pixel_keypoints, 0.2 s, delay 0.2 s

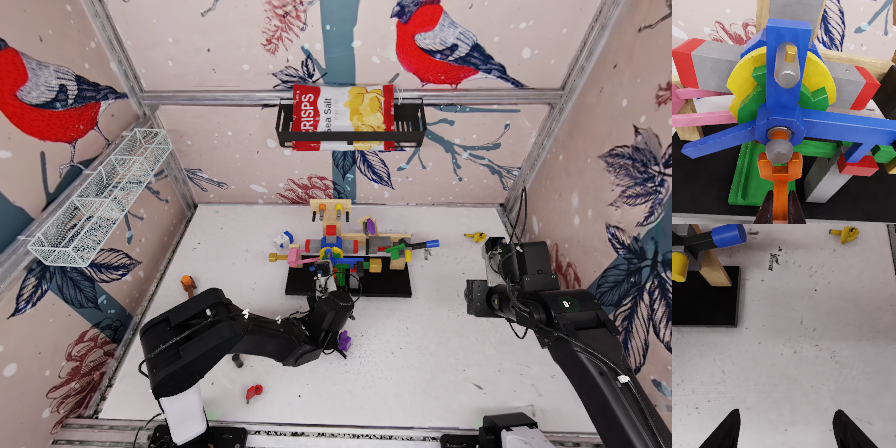R 305 148 668, 3 12 99, 100 1 -4, 57. L -6 148 826, 10 -49 87, 98 -11 -17, 7. Camera 802, -2 -70 -72

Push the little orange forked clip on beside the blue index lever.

R673615500624605500664606500 L492635498502582497494584496
